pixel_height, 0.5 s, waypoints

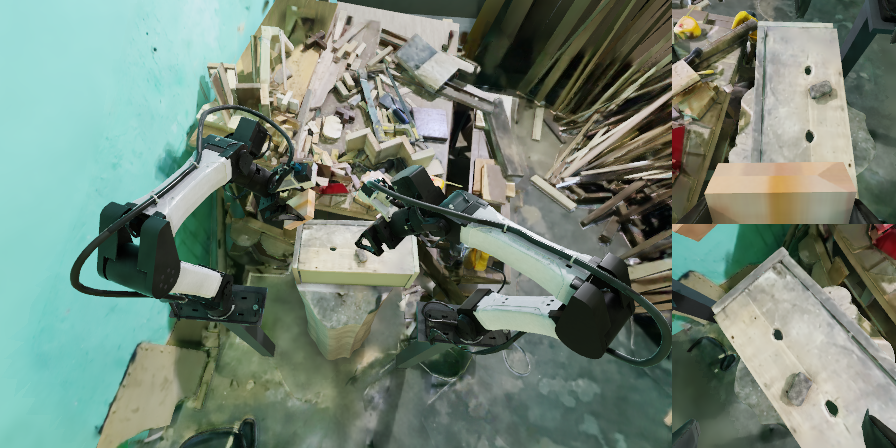R 94 743 360, -56 81 19, 62 26 74, 91. L -69 725 425, 73 68 -7, -8 -3 -100, 73. Camera 1020, 2 89 46, 100 -2 0

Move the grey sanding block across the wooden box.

R367234266473538456501 L290209267506500543484
